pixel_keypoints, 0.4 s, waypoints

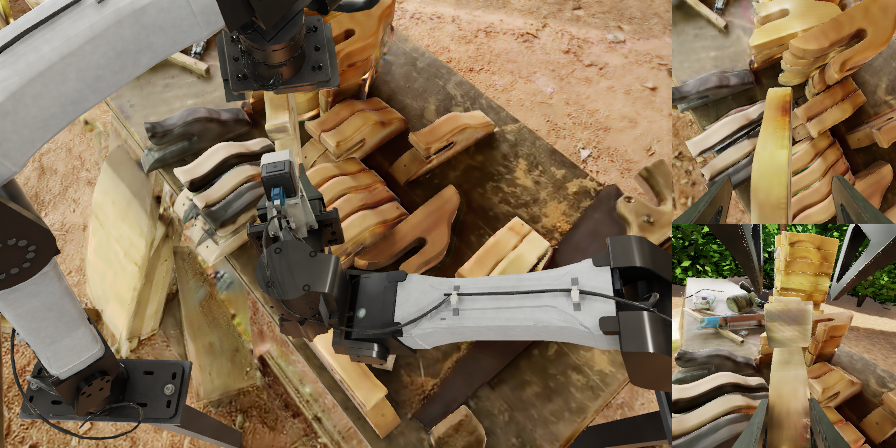R -55 -59 583, -14 -86 49, 98 -18 -4, 28. L -63 -171 563, -5 -2 100, 99 -14 5, 74. Camera 657, -2 -47 -88

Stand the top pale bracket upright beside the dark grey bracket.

R463553458443417457461413461 L445235536490287530410300527
